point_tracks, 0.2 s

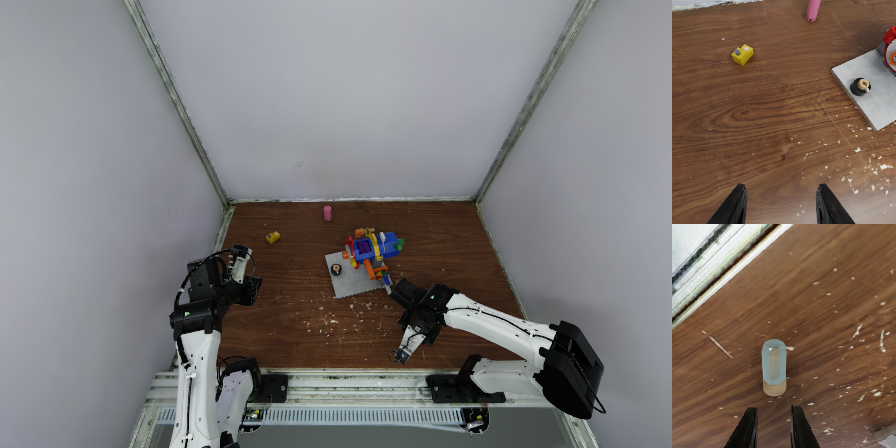R 236 330 810, 3 62 79, -79 -47 39, 24. L -239 158 756, 21 -9 97, 97 16 -19, 48. Camera 910, -2 -64 -77
0: (423.4, 320.0, 0.715)
1: (421.0, 337.9, 0.801)
2: (407.9, 328.8, 0.819)
10: (225.3, 294.8, 0.639)
11: (262.2, 282.6, 0.750)
12: (240.3, 277.8, 0.763)

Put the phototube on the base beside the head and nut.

0: (423.7, 319.9, 0.716)
1: (421.4, 337.9, 0.801)
2: (408.1, 328.8, 0.819)
10: (224.9, 293.5, 0.637)
11: (262.3, 280.0, 0.746)
12: (240.5, 274.5, 0.759)
